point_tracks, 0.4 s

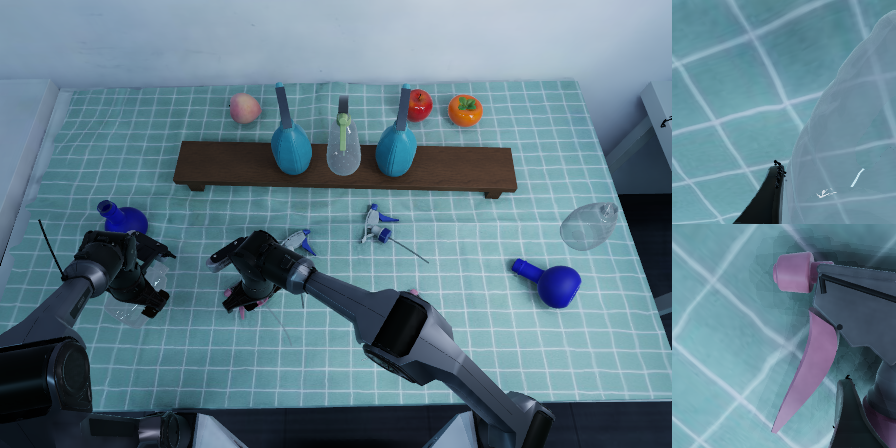R -157 148 850, -13 47 87, 76 -52 39, 33. L -399 150 831, -23 49 84, 88 47 -3, 85. Camera 857, -2 -43 -90
0: (257.0, 275.6, 0.745)
1: (248.1, 304.5, 0.840)
2: (269.7, 289.1, 0.861)
10: (124.2, 276.2, 0.730)
11: (158.7, 312.0, 0.829)
12: (113.1, 286.9, 0.832)

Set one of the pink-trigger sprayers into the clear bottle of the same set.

0: (259.5, 256.6, 0.729)
1: (248.8, 270.0, 0.837)
2: (257.4, 264.9, 0.844)
10: (118.4, 272.8, 0.713)
11: (145.5, 304.9, 0.813)
12: (116.9, 289.2, 0.815)
